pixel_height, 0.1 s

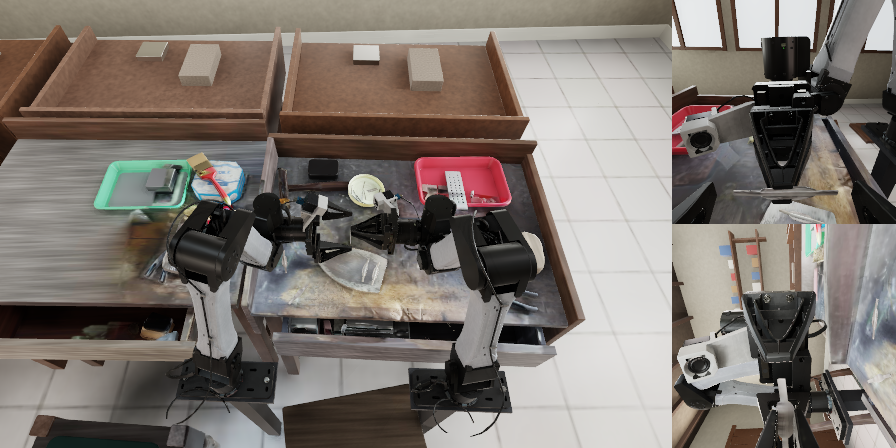R 43 759 496, -100 1 3, 1 100 -6, 12. L 21 756 496, 100 0 -3, -3 -2 -100, 94. Camera 917, 0 83 56, 100 0 0

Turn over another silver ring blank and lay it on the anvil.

R356231159500500500488 L347231162500500500497
